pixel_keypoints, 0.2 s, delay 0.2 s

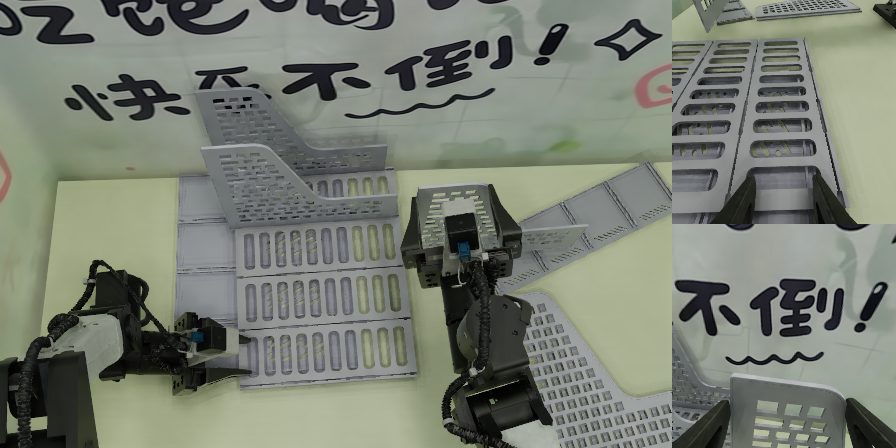R 134 -25 847, -9 -92 37, 98 -15 -14, 83. L -130 183 1029, 89 11 43, 5 93 -36, 40. Camera 1050, 0 -36 -93

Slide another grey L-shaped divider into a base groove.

R630624522575485521653467524 L321696507405737511404673512
